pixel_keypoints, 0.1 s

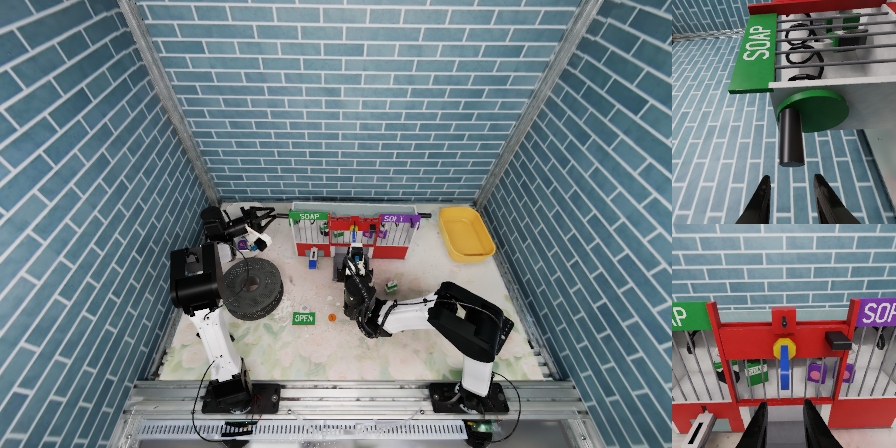R 55 84 847, 3 -76 65, 100 3 -1, 26. L -212 -32 928, 88 -37 30, -1 61 79, 32. Camera 893, 1 -64 -77

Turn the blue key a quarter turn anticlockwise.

R518590520511535508523536509 L401506500
